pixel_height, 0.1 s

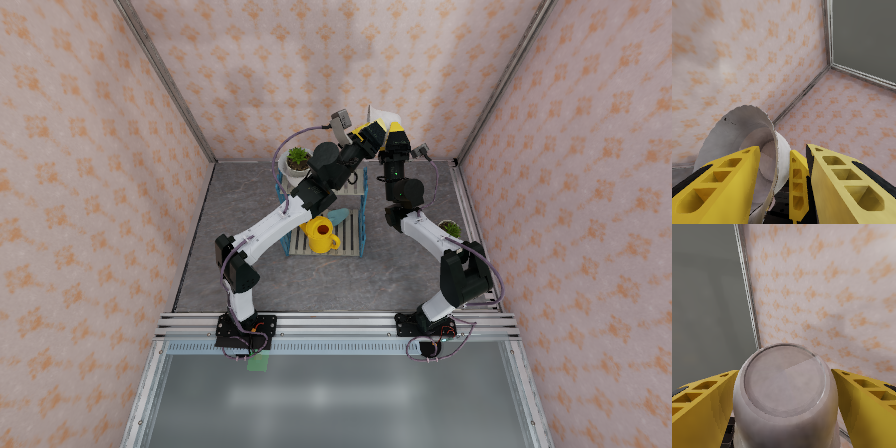R 149 521 591, -9 -60 80, 2 80 60, 89. L 94 475 558, 58 -27 77, 42 -71 -57, 44. Camera 985, 0 87 50, 100 1 0

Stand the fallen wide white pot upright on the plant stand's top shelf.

R391131462500499499489 L376124507500502501499
